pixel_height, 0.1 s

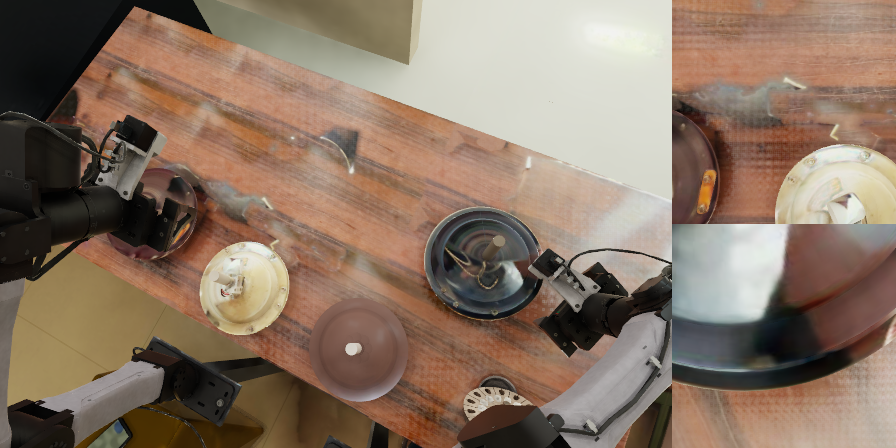R 283 761 64, -23 95 21, 73 3 68, 92. L -314 536 196, 22 88 42, 89 0 -46, 92. Camera 851, -12 96 27, 99 12 0

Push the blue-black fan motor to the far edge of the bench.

R550300052517483510500
